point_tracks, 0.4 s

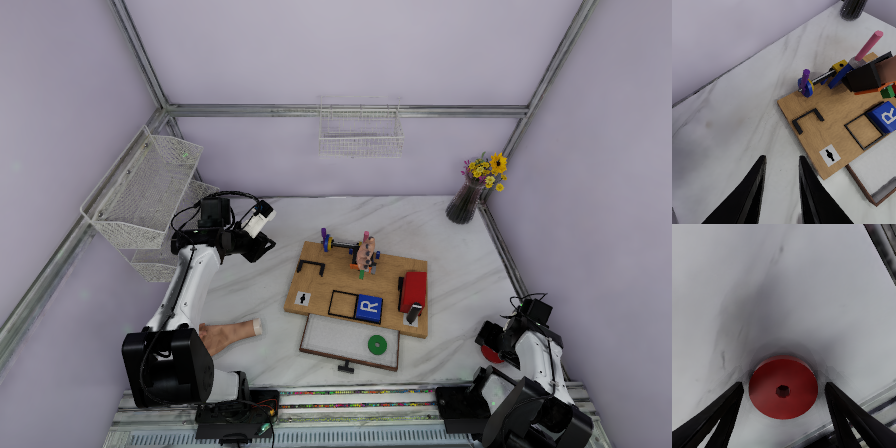R 456 352 833, 14 46 88, 80 47 -38, 81. L -192 47 820, 45 3 89, 76 52 -40, 34. Camera 883, 1 -63 -77
0: (513.4, 343.7, 0.728)
1: (479.3, 337.1, 0.852)
2: (515.2, 359.7, 0.814)
10: (234.3, 242.0, 0.713)
11: (273.5, 246.3, 0.809)
12: (260.7, 235.8, 0.830)

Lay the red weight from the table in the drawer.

0: (512.3, 344.1, 0.733)
1: (479.0, 337.3, 0.857)
2: (514.4, 359.6, 0.820)
